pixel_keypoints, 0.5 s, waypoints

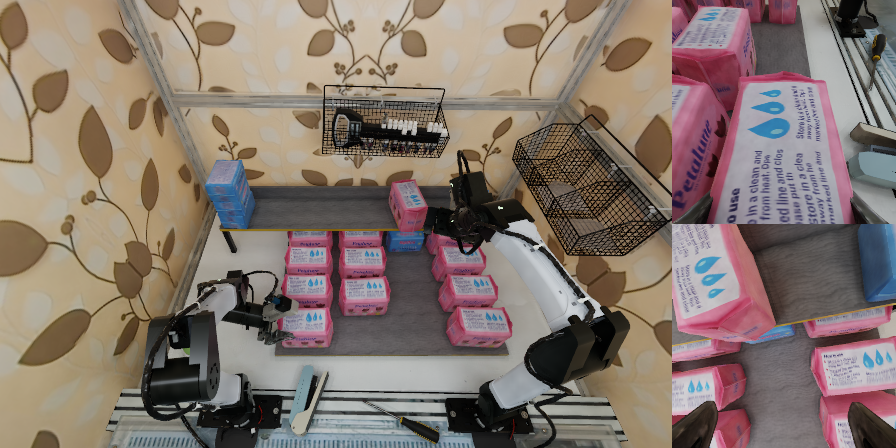R 289 11 812, -4 10 99, 97 22 2, 92. L -108 267 805, 87 32 37, 0 76 -65, 69. Camera 882, 0 -64 -77

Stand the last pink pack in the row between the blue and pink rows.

R619488502577488499620494505 L417635503458680494461619512
